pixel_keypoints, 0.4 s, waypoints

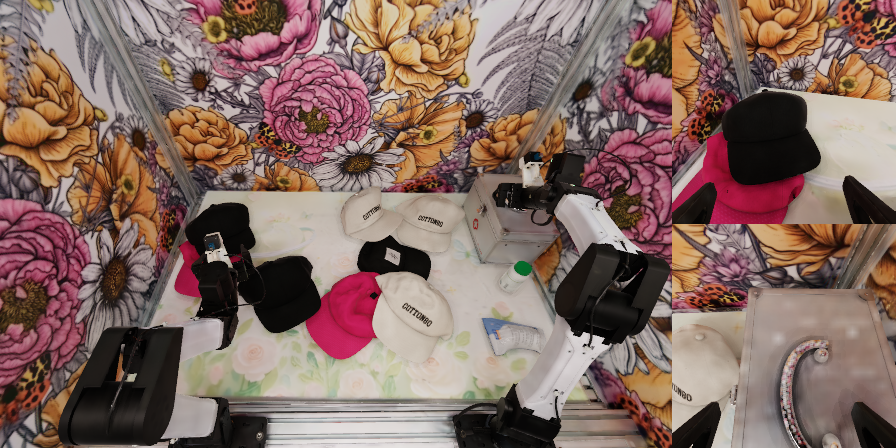R 509 -82 850, 3 -13 99, 100 4 -2, 93. L -297 77 782, -30 -57 77, 95 -22 21, 93. Camera 795, 0 -64 -76

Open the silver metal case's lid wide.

R700459514663457512683457513 L389592500
